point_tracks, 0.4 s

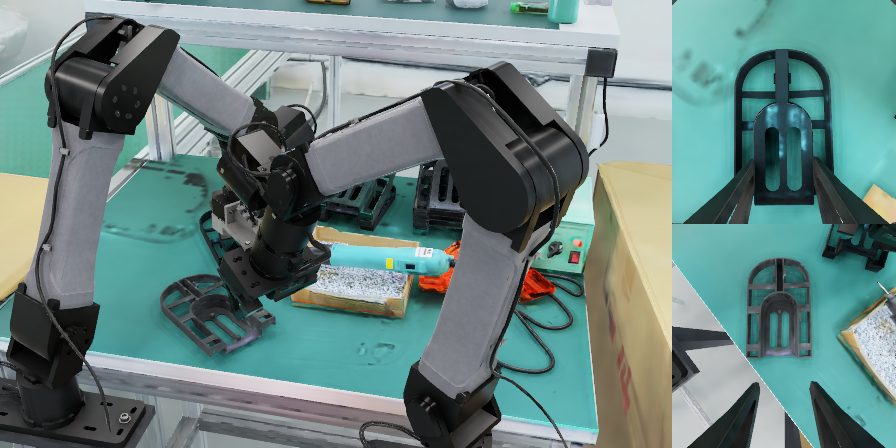R -98 95 993, -29 60 75, 77 -32 55, 55. L -140 19 1239, -18 56 81, 93 -18 33, 58. Camera 664, 0 -87 -50
0: (280.1, 244.5, 0.903)
1: (231.9, 312.1, 0.972)
2: (281.8, 289.4, 1.014)
10: (253.3, 190.5, 1.141)
11: (270.0, 231.5, 1.252)
12: (221.3, 240.9, 1.226)

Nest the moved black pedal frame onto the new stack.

0: (280.2, 244.5, 0.903)
1: (232.0, 312.1, 0.972)
2: (282.0, 289.4, 1.014)
10: (265.2, 132.1, 1.115)
11: (302.0, 167.8, 1.222)
12: (260.4, 173.3, 1.227)
